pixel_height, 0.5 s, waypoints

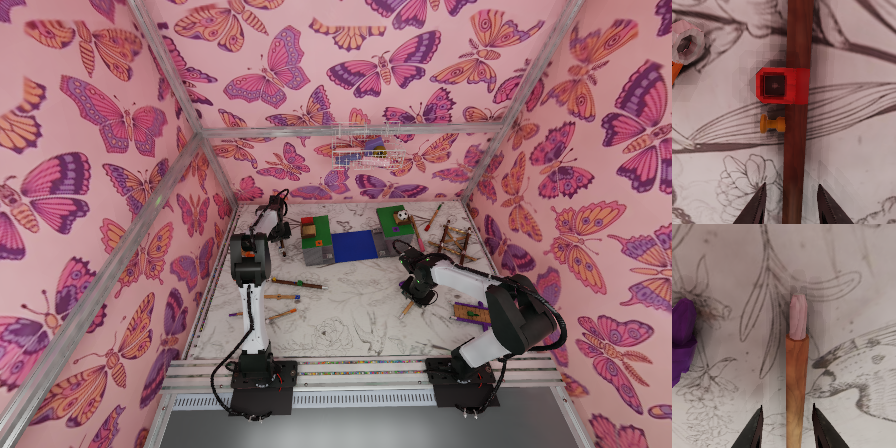R 268 863 347, -1 100 0, 72 0 -70, 33. L -256 867 632, -8 97 23, 95 0 31, 33. Camera 886, -1 77 64, 100 1 0

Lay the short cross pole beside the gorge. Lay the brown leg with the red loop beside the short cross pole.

R412303011499500499499 L281239012502502499500
